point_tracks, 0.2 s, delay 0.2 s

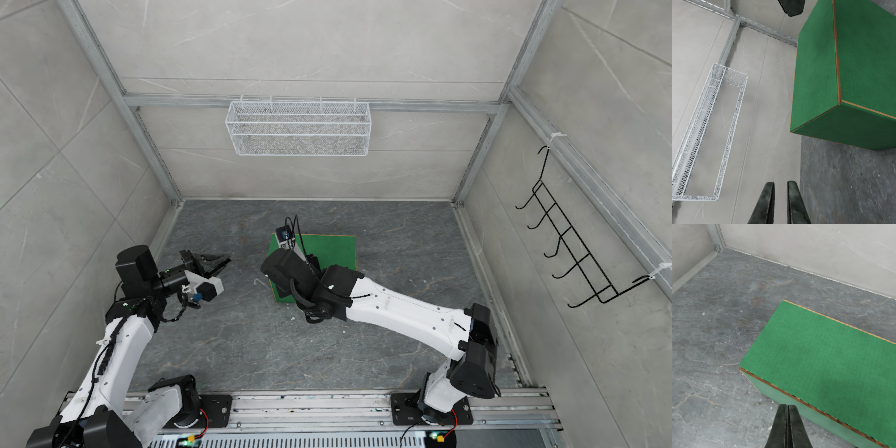R -111 98 712, -34 -20 92, 91 -31 27, 0. L -276 89 733, 78 -33 53, 6 88 46, 11. Camera 876, 2 -65 -76
0: (301.9, 283.1, 0.602)
1: (286.3, 265.7, 0.710)
2: (294.1, 262.9, 0.715)
10: (173.8, 280.4, 0.670)
11: (226.8, 264.7, 0.740)
12: (223.9, 254.4, 0.726)

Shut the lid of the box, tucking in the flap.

0: (304.7, 283.6, 0.593)
1: (288.6, 265.1, 0.700)
2: (296.6, 262.4, 0.706)
10: (173.6, 280.4, 0.671)
11: (226.4, 264.3, 0.742)
12: (223.4, 254.0, 0.728)
